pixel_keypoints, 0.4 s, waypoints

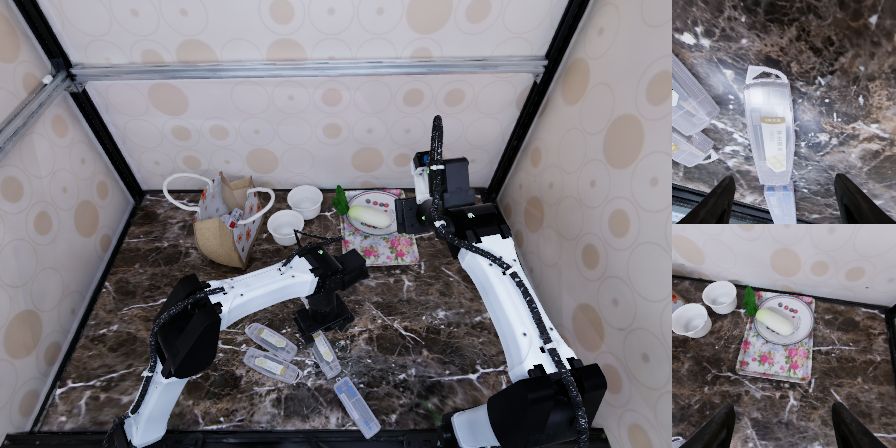R 165 -31 786, -12 -14 98, 98 -15 10, 71. L -24 250 856, 4 73 68, 87 -35 33, 72. Camera 882, 0 -65 -76

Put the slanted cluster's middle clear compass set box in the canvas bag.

R601488500556483500601472500 L484621498504656498465685490
